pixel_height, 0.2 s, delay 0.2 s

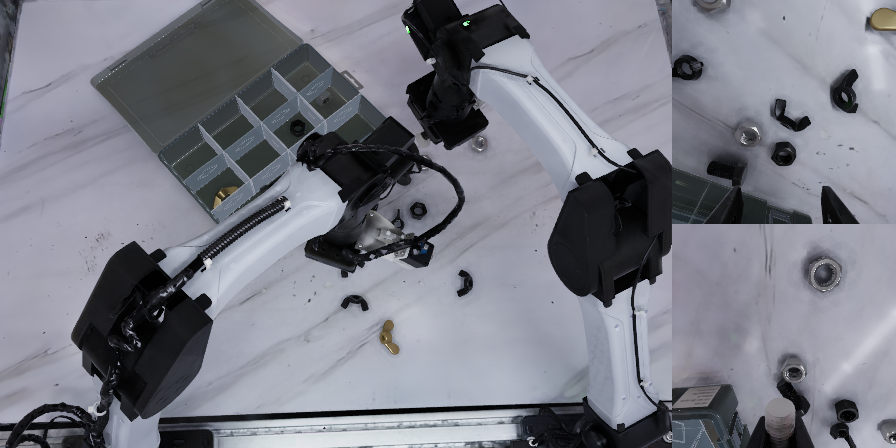R 140 811 422, -4 100 7, 54 8 -84, 15. L 5 816 256, 1 100 2, -34 2 -94, 51. Camera 901, 0 94 33, 100 0 0

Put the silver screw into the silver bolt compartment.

R342126115518484514485 L359296031499476499501
